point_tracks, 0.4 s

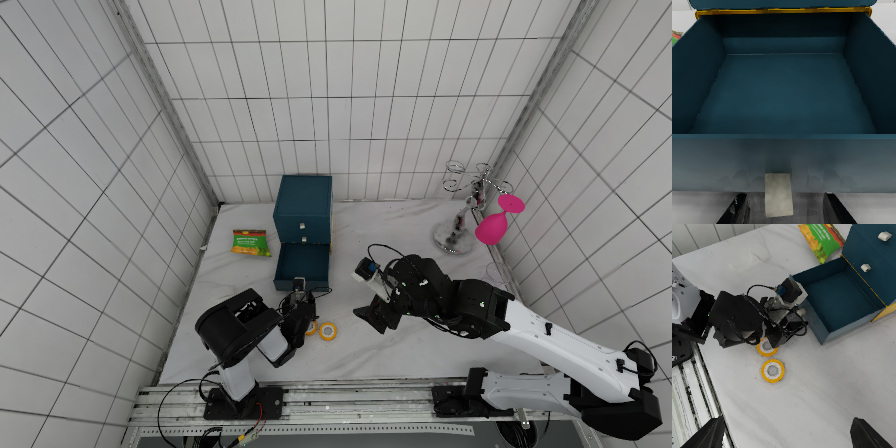R 67 169 628, -65 15 74, 49 -67 56, 78. L -111 231 911, 2 -45 89, 100 2 -1, 45. Camera 875, -1 -64 -76
0: (410.1, 300.8, 0.539)
1: (355.8, 315.9, 0.601)
2: (374.3, 280.8, 0.656)
10: (297.5, 321.3, 0.804)
11: (312.4, 293.8, 0.911)
12: (292.9, 293.4, 0.912)

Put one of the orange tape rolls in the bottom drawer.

0: (410.2, 300.7, 0.539)
1: (355.8, 316.1, 0.600)
2: (374.4, 280.6, 0.656)
10: (290.8, 333.4, 0.766)
11: (314.4, 311.3, 0.873)
12: (294.7, 305.4, 0.882)
